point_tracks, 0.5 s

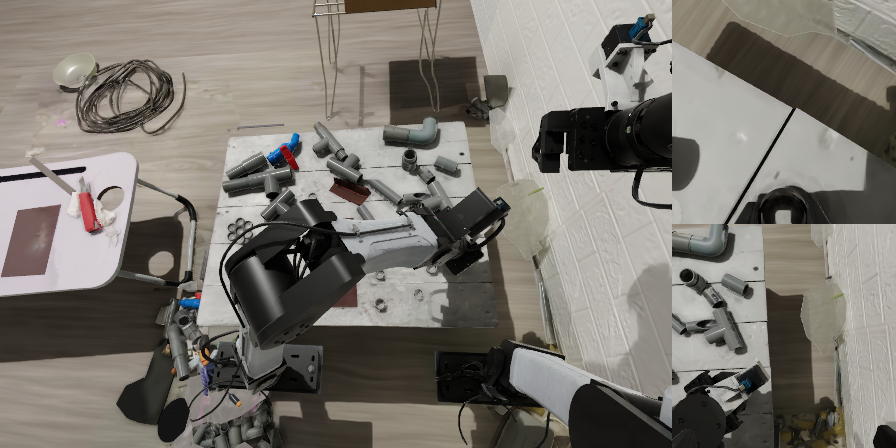R 310 -94 436, 11 -6 99, 99 1 -11, 95. L 257 45 700, 51 11 85, 50 77 -40, 28. Camera 700, -11 -40 -91
0: (654.7, 131.0, 0.317)
1: (531.0, 151.2, 0.442)
2: (627.3, 149.9, 0.429)
10: (447.2, 242.3, 0.598)
11: (468.7, 255.5, 0.690)
12: (453.6, 236.9, 0.709)

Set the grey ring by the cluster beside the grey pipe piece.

0: (654.6, 131.0, 0.317)
1: (530.9, 151.2, 0.442)
2: (627.2, 149.8, 0.429)
10: (446.8, 242.8, 0.598)
11: (466.6, 254.1, 0.693)
12: (454.4, 239.2, 0.708)
